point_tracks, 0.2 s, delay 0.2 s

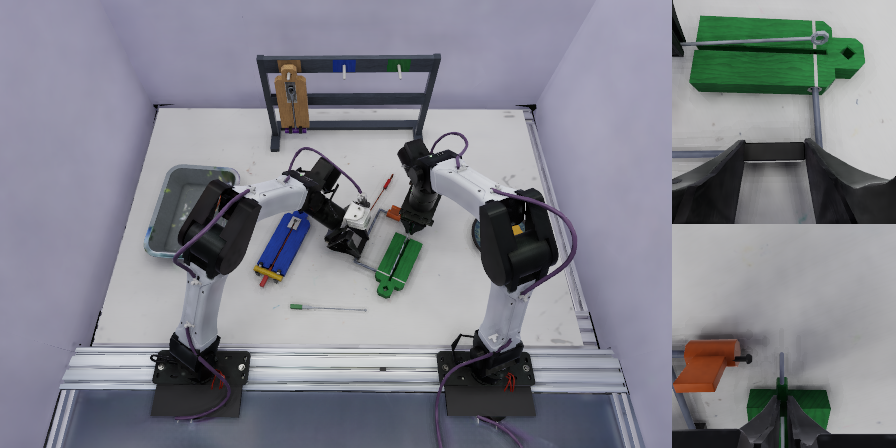R 183 8 1039, 6 34 94, 90 38 -19, 7. L 61 49 1020, 81 55 22, -41 79 -45, 48. Camera 966, -1 -46 -89
0: (417.2, 209.1, 0.926)
1: (406.0, 225.3, 1.042)
2: (416.6, 229.6, 1.037)
10: (320.6, 217.0, 0.993)
11: (356.2, 256.4, 1.004)
12: (367.1, 233.3, 1.035)

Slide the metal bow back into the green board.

0: (417.0, 212.8, 0.938)
1: (408.2, 229.8, 1.052)
2: (415.9, 233.0, 1.047)
10: (320.6, 217.1, 0.993)
11: (359.7, 248.9, 1.014)
12: (363.7, 240.5, 1.025)
